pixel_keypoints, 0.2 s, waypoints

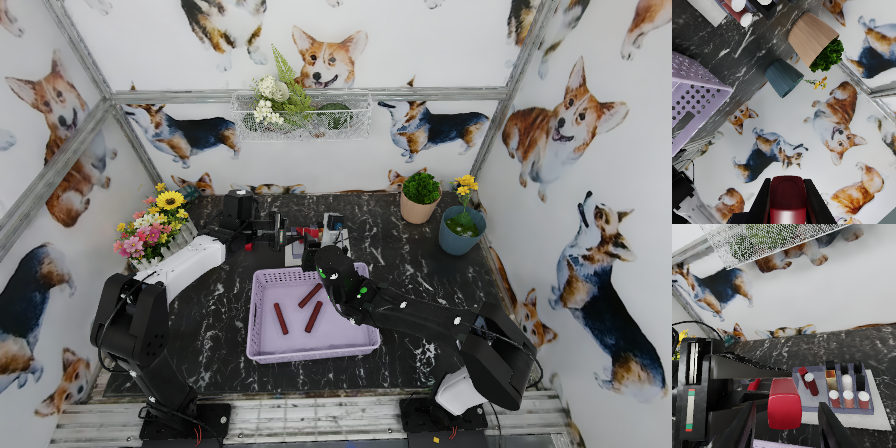R -52 32 790, -35 -58 73, 90 -1 43, 44. L -85 19 847, 89 0 45, 3 -100 -7, 22. Camera 889, 0 -64 -77

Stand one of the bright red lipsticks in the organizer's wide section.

R495566503465518500492517504 L424512500469502501468519500
